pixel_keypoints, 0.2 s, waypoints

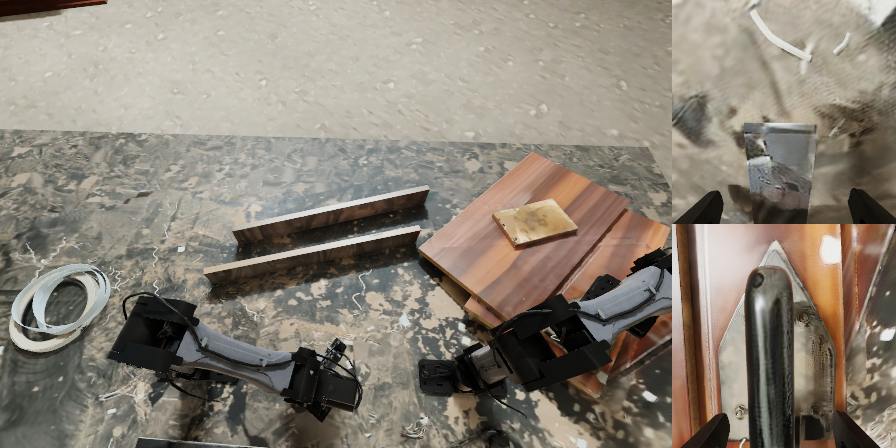R 571 187 728, 28 44 85, 67 55 -50, 66. L -57 380 791, 1 50 87, 79 53 -31, 80. Camera 897, 0 -51 -86

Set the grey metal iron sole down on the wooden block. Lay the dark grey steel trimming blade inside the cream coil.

R796610504752607504791645511 L470740509491773506457725509
